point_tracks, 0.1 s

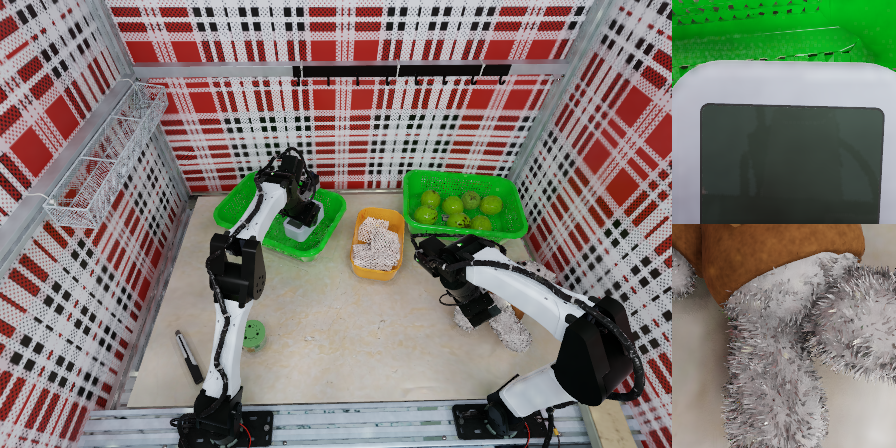R 334 183 822, 52 42 74, 33 71 -63, 90. L -98 -22 1044, 20 30 93, 87 39 -32, 71. Camera 883, 0 -65 -76
0: (462.8, 286.3, 0.733)
1: (462.4, 281.6, 0.857)
2: (489.3, 320.7, 0.787)
10: (291.1, 202.4, 0.932)
11: (316.6, 222.4, 1.030)
12: (291.6, 211.0, 1.059)

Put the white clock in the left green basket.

0: (463.0, 286.4, 0.732)
1: (462.7, 281.4, 0.856)
2: (489.9, 320.9, 0.787)
10: (294.5, 205.7, 0.958)
11: (313.5, 223.2, 1.060)
12: (300.1, 217.0, 1.077)
